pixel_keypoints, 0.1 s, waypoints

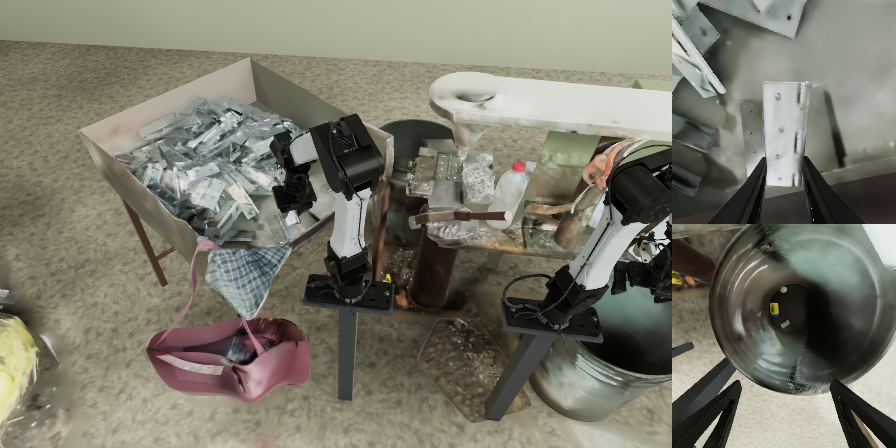R 717 169 1102, 3 59 81, 97 19 -17, 94. L -119 -29 1233, -17 56 81, 93 -19 32, 38. Camera 909, 0 -69 -72

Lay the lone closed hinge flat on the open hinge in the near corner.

R825568500770596501824613500 L460441497459481493452484503
